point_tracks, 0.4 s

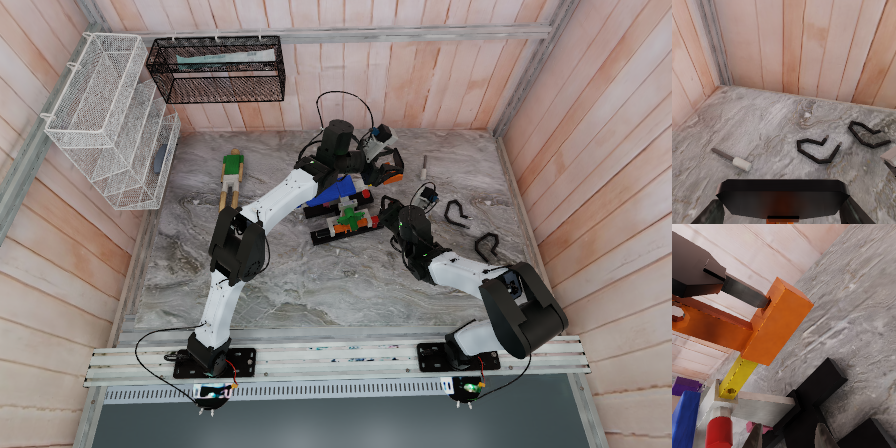R 142 -59 975, -24 -64 73, 65 46 61, 29. L 149 -162 929, 93 -8 37, 26 84 -48, 64. Camera 966, -1 -49 -87
0: (405.2, 231.2, 0.888)
1: (383.4, 197.5, 0.960)
2: (393.5, 206.5, 0.990)
10: (351.3, 162.0, 0.885)
11: (399.4, 173.7, 0.910)
12: (388.4, 149.2, 0.949)

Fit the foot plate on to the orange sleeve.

0: (405.2, 231.2, 0.888)
1: (383.3, 197.5, 0.960)
2: (393.5, 206.4, 0.990)
10: (347.8, 160.0, 0.885)
11: (393.5, 164.4, 0.918)
12: (387.8, 152.0, 0.938)
